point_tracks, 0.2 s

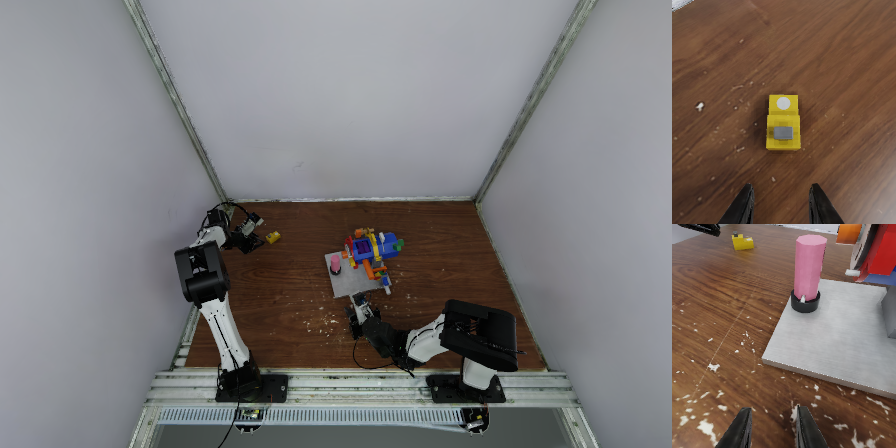R 52 276 882, -47 -34 82, 87 -36 34, 31. L -309 64 1071, 51 8 86, 71 53 -47, 38. Camera 910, -2 -64 -77
0: (372.8, 332.6, 0.785)
1: (345.1, 311.7, 0.874)
2: (358.3, 304.4, 0.891)
10: (233.3, 239.3, 0.968)
11: (262.8, 244.3, 1.057)
12: (254.4, 236.1, 1.085)

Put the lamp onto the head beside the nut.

0: (372.8, 332.6, 0.784)
1: (345.1, 311.7, 0.874)
2: (358.2, 304.4, 0.891)
10: (233.1, 238.4, 0.966)
11: (262.6, 243.1, 1.055)
12: (254.4, 235.0, 1.082)
